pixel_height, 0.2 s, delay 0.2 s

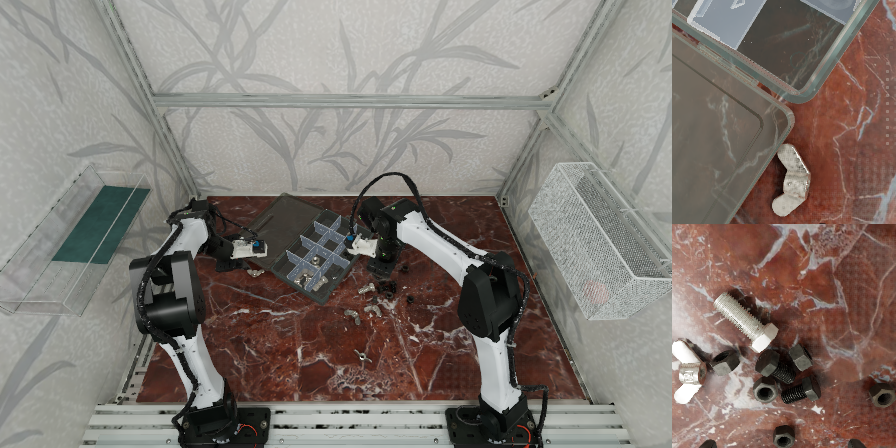R 127 775 474, 0 100 7, 44 -6 89, 56. L -259 803 517, 42 88 20, 4 20 -98, 30. Camera 886, 0 77 63, 100 0 0

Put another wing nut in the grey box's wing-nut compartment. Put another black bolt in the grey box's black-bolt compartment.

R399276075492425496501 L247262082500500500499
